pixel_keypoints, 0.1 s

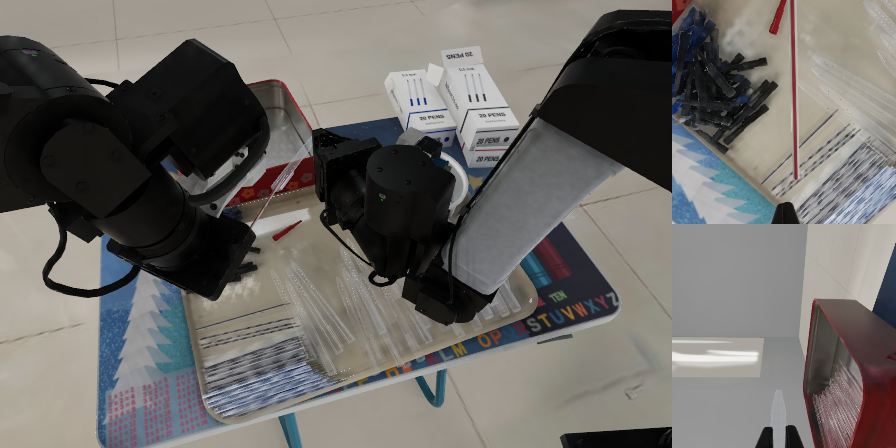R -17 -101 566, -42 -69 59, 0 64 76, 9. L -117 44 456, 9 38 92, 90 37 -24, 0. Camera 491, 4 -63 -78

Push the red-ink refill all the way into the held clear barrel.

R531475500485365506486385494 L327503502390572504373560504
